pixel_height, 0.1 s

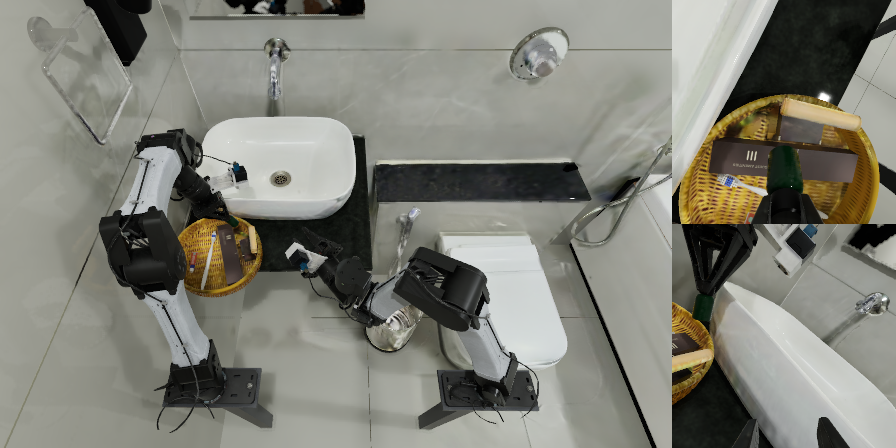R -91 751 467, -63 -8 77, 66 -58 48, 36. L -288 748 530, 33 94 2, 45 -14 -88, 17. Camera 905, -1 83 56, 100 1 0

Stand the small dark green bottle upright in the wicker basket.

R308239148496500498501 L208220134500523520485
